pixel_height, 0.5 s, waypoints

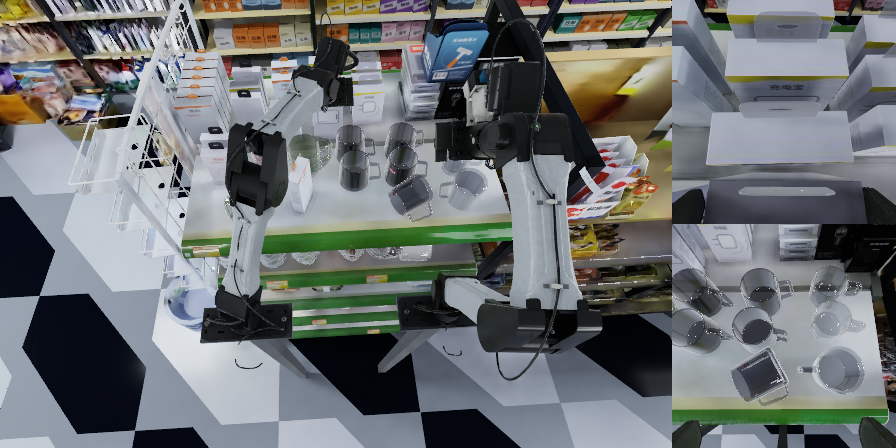R 239 531 461, -4 77 64, 100 1 6, 92. L -34 669 746, -2 72 69, 100 -2 6, 91. Camera 827, -1 88 47, 100 1 0

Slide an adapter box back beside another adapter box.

R461142296500500500501 L326091181494501502501
